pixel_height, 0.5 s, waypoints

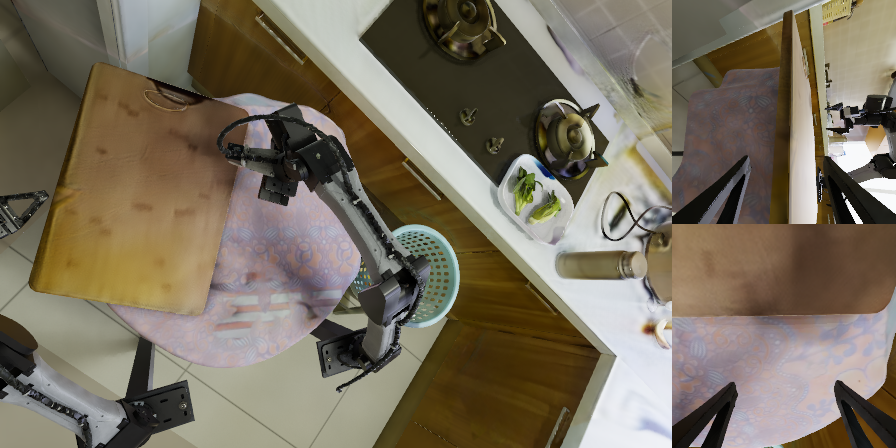R 210 882 157, -12 99 6, 21 -4 98, 93. L -213 943 91, 78 25 57, 33 -94 -4, 71. Camera 969, 38 92 5, 93 -38 0

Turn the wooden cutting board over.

R270172086500500500499 L070181012501502502499
